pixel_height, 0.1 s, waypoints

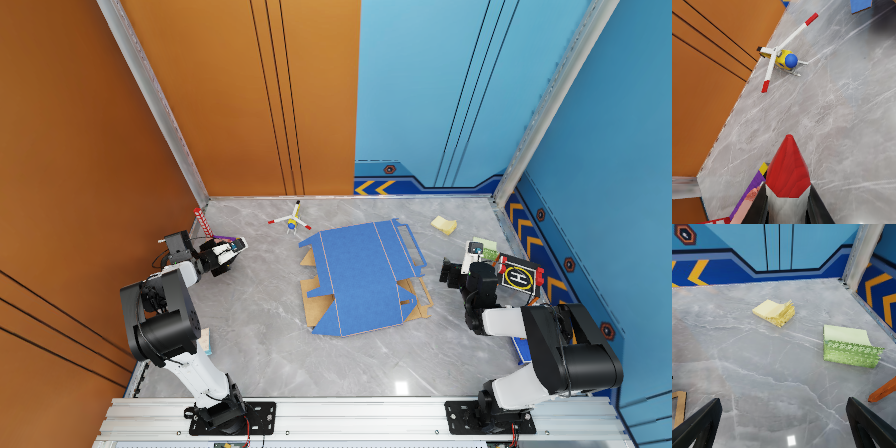R 369 790 522, 15 38 91, 99 -2 -15, 93. L -322 779 570, 44 51 74, 43 60 -67, 24. Camera 875, -1 76 65, 100 1 0

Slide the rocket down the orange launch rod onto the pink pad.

R462263085 L228244119506493466495
